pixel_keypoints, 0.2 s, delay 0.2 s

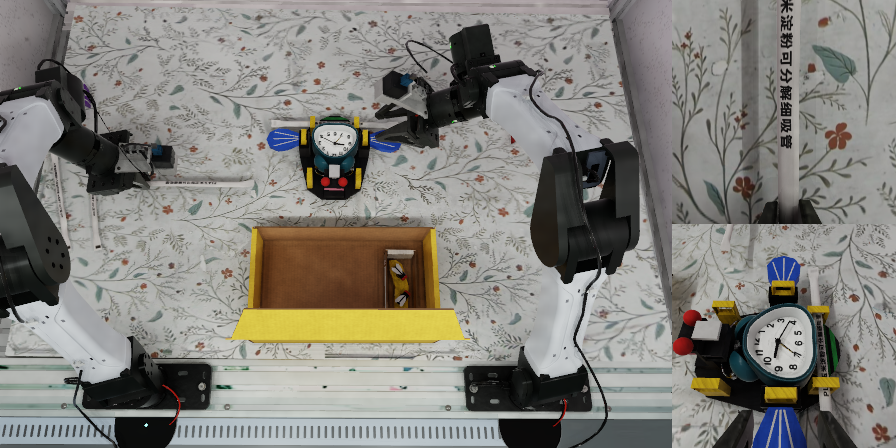R 80 -168 871, -83 16 53, 2 -95 31, 40. L -335 -75 885, 33 29 90, -1 95 -31, 10. Camera 867, 1 -31 -95

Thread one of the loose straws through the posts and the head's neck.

R601335524538385523537343522 L257392500308445501310425499
